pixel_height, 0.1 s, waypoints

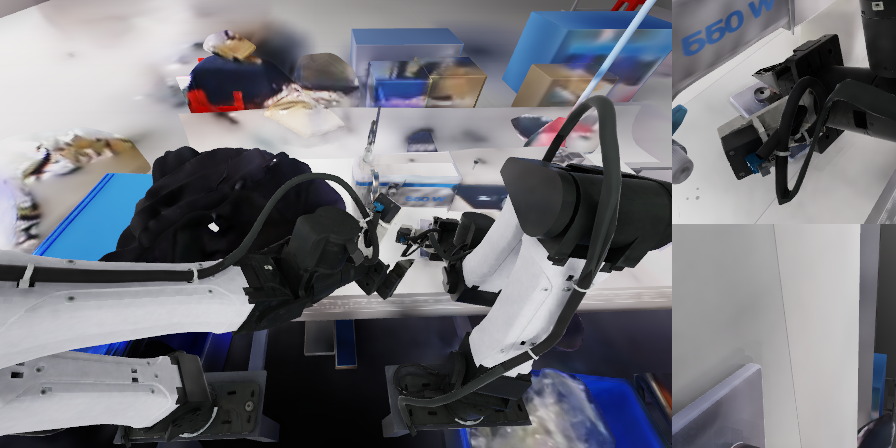R 252 523 441, 1 40 92, 7 -91 40, 29. L 93 393 283, 72 39 58, 63 -1 -78, 91. Camera 562, 0 76 65, 100 0 0

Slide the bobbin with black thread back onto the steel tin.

R439225039499504498501 L387246169499500501501
